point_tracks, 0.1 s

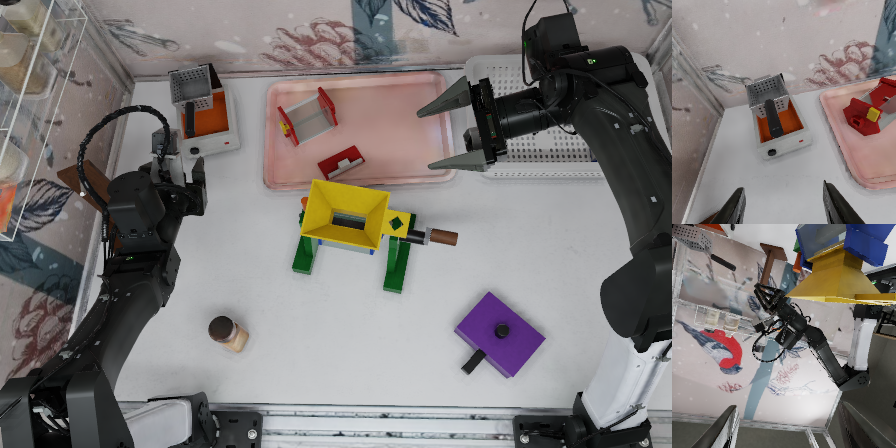R 131 -117 684, -93 22 29, 20 97 -10, 70. L -257 -102 844, 2 -71 71, 99 10 7, 53. Camera 905, -8 -40 -91
0: (523.4, 113.0, 0.649)
1: (424.9, 107.1, 0.689)
2: (439.5, 170.0, 0.680)
10: (164.6, 212.6, 0.759)
11: (205.3, 165.9, 0.847)
12: (161.3, 161.1, 0.841)

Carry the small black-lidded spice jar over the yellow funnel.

0: (523.3, 113.2, 0.649)
1: (424.8, 107.4, 0.689)
2: (439.5, 170.2, 0.680)
10: (162.8, 231.8, 0.746)
11: (215.2, 204.1, 0.851)
12: (174.0, 188.8, 0.849)
